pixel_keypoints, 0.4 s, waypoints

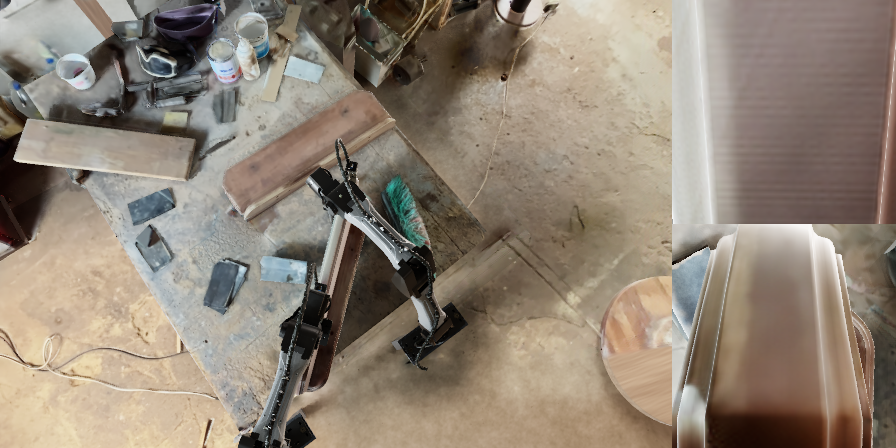R 30 -64 1312, 13 -7 99, 97 23 -11, 36. L -59 271 1207, 6 12 99, 97 23 -9, 38. Camera 1415, 0 -29 -96

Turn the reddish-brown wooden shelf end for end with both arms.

R498460477489452475503451481 L510658459519636465504639463
